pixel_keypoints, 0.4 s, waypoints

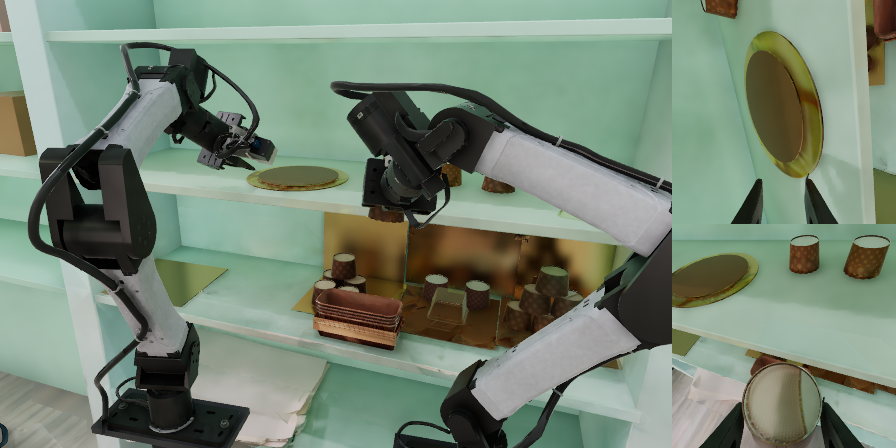R 85 -42 731, -4 13 99, 99 11 2, 51. L -158 -122 889, 51 31 80, -35 93 -14, 26. Camera 553, 0 -94 -34

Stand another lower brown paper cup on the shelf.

R605391517570412519612414513 L370359500411422500422385500
